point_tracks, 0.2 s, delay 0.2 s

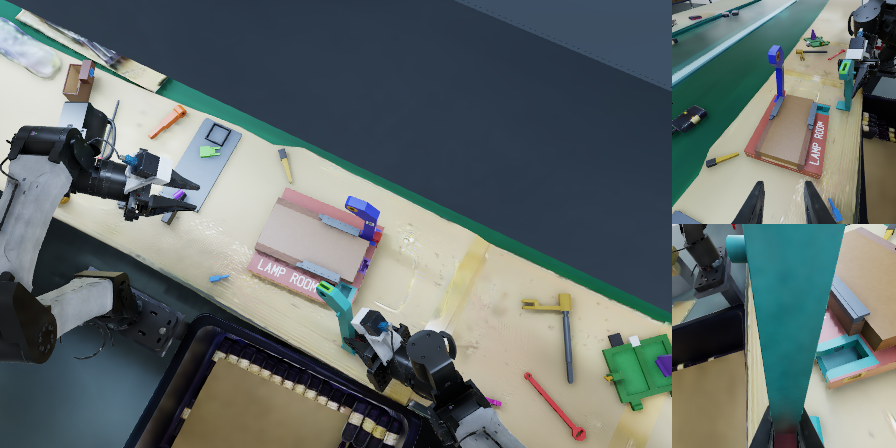R 30 198 969, -75 -27 60, 59 -68 44, 16. L -231 -43 885, 91 19 36, -9 96 -28, 31. Camera 1053, 0 -27 -96
0: (410.7, 367.1, 0.897)
1: (347.0, 346.1, 0.961)
2: (358.9, 330.2, 0.977)
10: (109.9, 180.2, 0.841)
11: (187.4, 211.9, 0.878)
12: (192.7, 181.8, 0.891)

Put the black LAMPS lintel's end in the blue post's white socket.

0: (404.3, 364.2, 0.897)
1: (339.1, 340.1, 0.950)
2: (344.8, 330.0, 0.957)
10: (110.0, 180.3, 0.841)
11: (187.5, 212.2, 0.878)
12: (192.7, 181.7, 0.892)
